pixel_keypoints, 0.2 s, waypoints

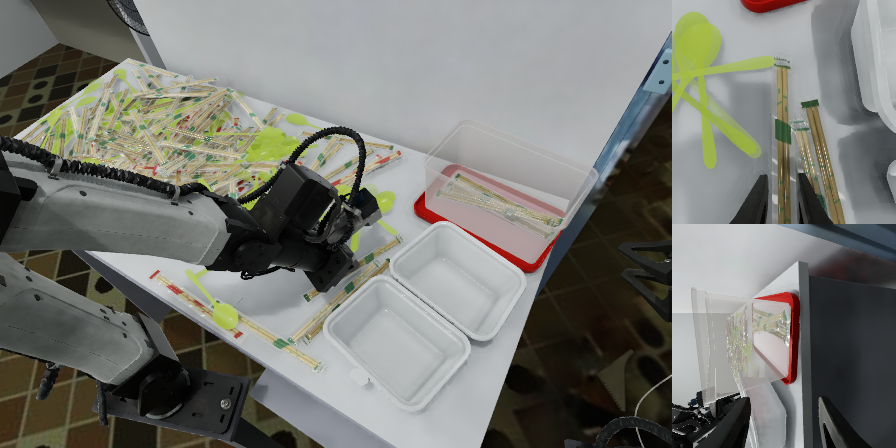R 404 53 548, -46 -31 83, 46 72 52, 49. L 20 58 641, 57 21 80, 54 64 -55, 20. Camera 583, -10 -59 -80

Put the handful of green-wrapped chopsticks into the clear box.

R885620500791529498795584502 L464536501518565503506542499
